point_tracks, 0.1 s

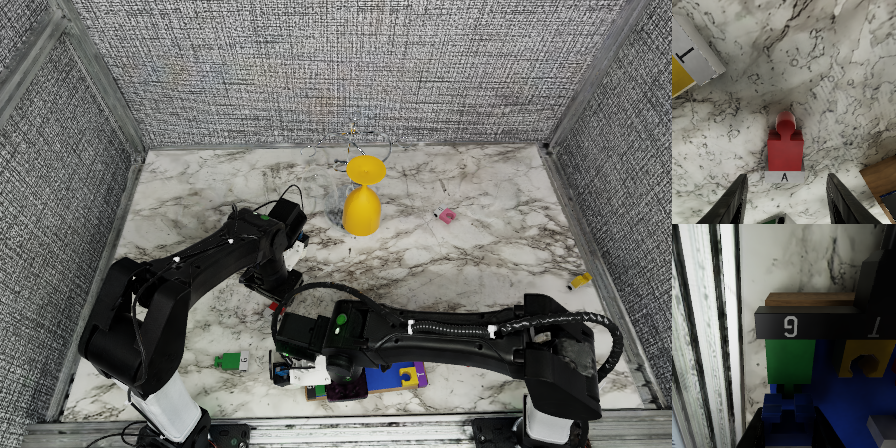R 12 280 739, -2 57 82, -11 -82 57, 30. L -121 148 853, 1 56 83, 88 39 -28, 54. Camera 844, 0 -57 -82
0: (345.1, 359.7, 0.641)
1: (344.1, 394.5, 0.725)
2: (341.0, 366.0, 0.753)
10: (269.4, 267.8, 0.754)
11: (292.8, 303.2, 0.843)
12: (263.0, 287.7, 0.863)

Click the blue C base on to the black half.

0: (345.6, 358.8, 0.643)
1: (343.4, 384.5, 0.736)
2: (342.1, 373.1, 0.747)
10: (269.4, 267.8, 0.754)
11: (292.9, 303.3, 0.843)
12: (262.9, 287.6, 0.863)
